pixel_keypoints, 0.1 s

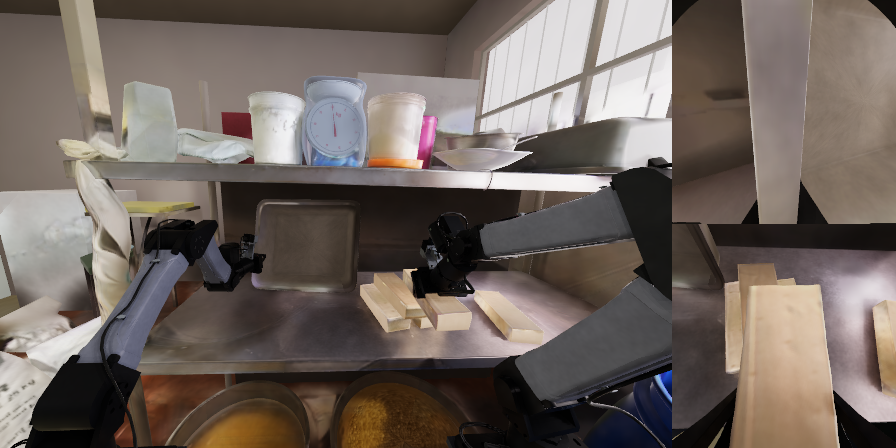R 253 182 611, -1 58 81, 100 -3 3, 76. L -300 134 928, 32 -18 93, 95 7 -32, 5. Camera 424, 2 -98 -19

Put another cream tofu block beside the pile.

R598556488562577501593576508 L407560498427542500425541495
